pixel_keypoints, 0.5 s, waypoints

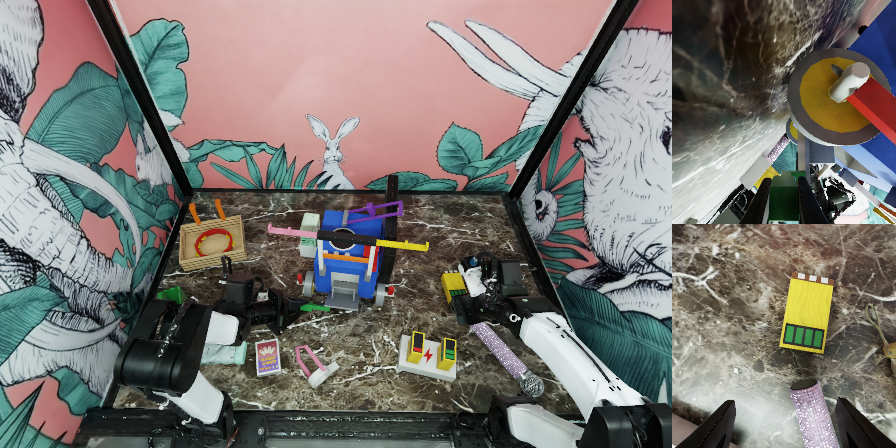R 329 199 864, -8 16 98, 97 -21 12, 71. L -86 215 901, 83 -1 56, 10 -98 -16, 18. Camera 888, 1 -63 -77

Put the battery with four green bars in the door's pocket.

R656620530614613531651608524 L424633500468616501467629499
